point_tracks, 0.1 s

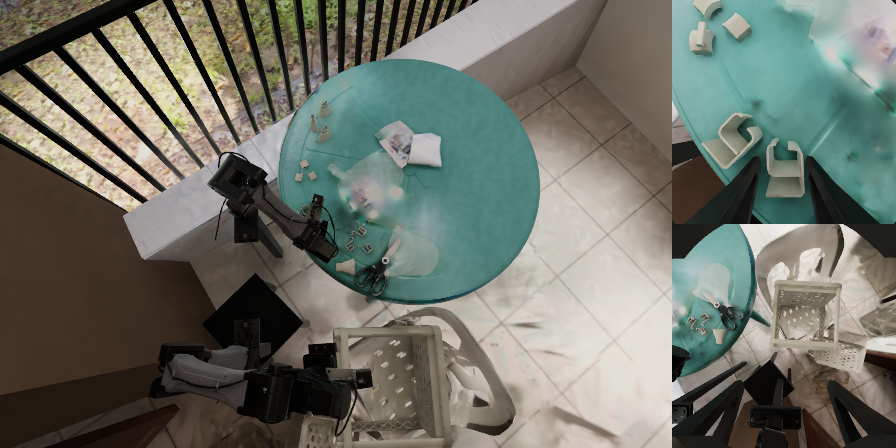R 2 337 804, 44 19 88, 10 96 -26, 92. L -71 -3 1204, 12 -25 96, 96 26 -5, 50. Camera 1180, 0 -28 -96
0: (310.1, 384.0, 0.699)
1: (334.3, 347.0, 0.818)
2: (339.4, 400.0, 0.790)
10: (307.9, 232.9, 1.088)
11: (324.9, 225.8, 1.202)
12: (305.1, 220.4, 1.205)

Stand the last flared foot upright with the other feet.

0: (310.0, 384.0, 0.699)
1: (334.3, 347.0, 0.818)
2: (339.3, 400.0, 0.790)
10: (307.8, 231.6, 1.071)
11: (325.8, 224.3, 1.183)
12: (305.7, 218.7, 1.188)
